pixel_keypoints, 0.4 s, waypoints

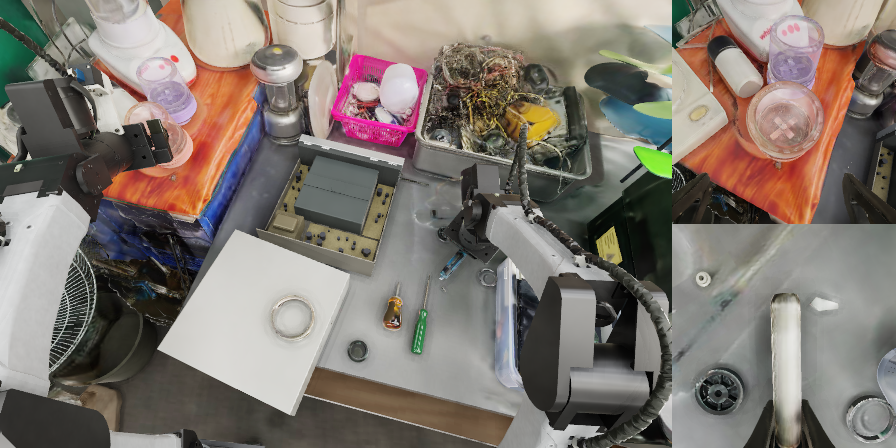R 291 45 746, 25 26 93, 72 60 -36, 19. L -336 -141 570, -17 -42 89, 98 -20 9, 93. Camera 699, 1 -51 -86

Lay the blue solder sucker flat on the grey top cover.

R646492361624507384634512397 L269400500335365500265383500
